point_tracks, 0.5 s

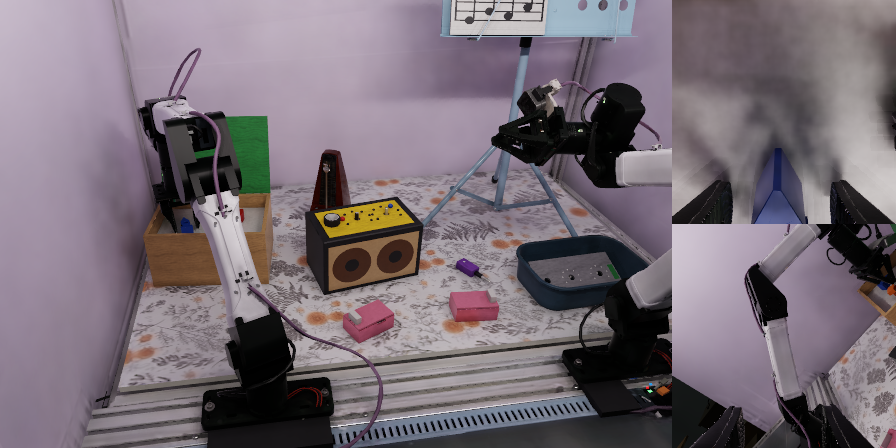R 288 -152 913, -100 -2 -6, -7 35 94, 30. L -317 1 1112, 0 86 51, 92 -20 33, 39. Camera 688, 1 -85 -52
0: (569.7, 138.2, 0.921)
1: (507.9, 128.9, 0.890)
2: (497.5, 143.3, 0.936)
10: (177.0, 172.5, 1.051)
11: (199.9, 221.6, 1.122)
12: (171.5, 227.1, 1.103)

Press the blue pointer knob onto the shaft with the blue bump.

0: (569.7, 138.1, 0.921)
1: (507.8, 128.7, 0.890)
2: (497.4, 143.2, 0.936)
10: (177.0, 172.6, 1.051)
11: (193.2, 222.9, 1.117)
12: (178.3, 225.8, 1.107)
